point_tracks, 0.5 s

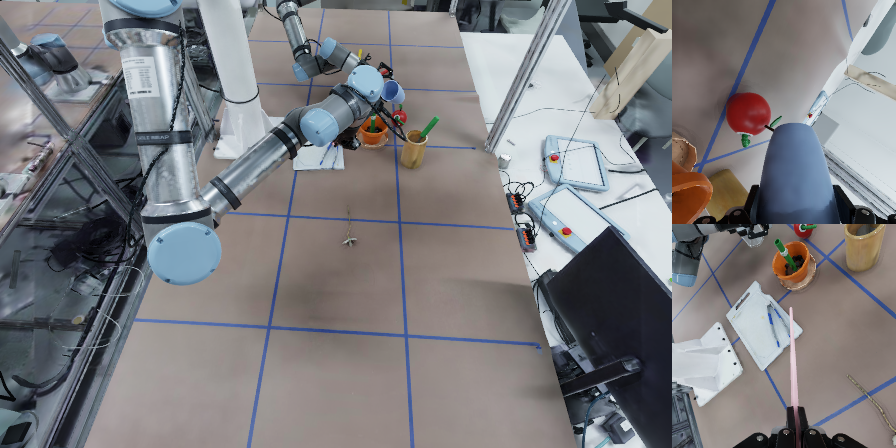R 1 -243 1028, -21 18 96, 70 71 2, 7. L 224 -530 1395, 85 52 14, 53 -78 -34, 75. Camera 1006, 0 -57 -82
0: (345.9, 123.6, 0.913)
1: (333.3, 138.8, 1.028)
2: (339.6, 145.2, 1.028)
10: (366.9, 75.1, 1.378)
11: (398.7, 81.5, 1.379)
12: (385.0, 102.8, 1.411)

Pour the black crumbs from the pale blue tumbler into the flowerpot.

0: (345.9, 123.6, 0.913)
1: (334.1, 139.6, 1.028)
2: (338.8, 144.4, 1.028)
10: (382.1, 46.7, 1.458)
11: (407.7, 60.3, 1.492)
12: (398.9, 72.3, 1.467)
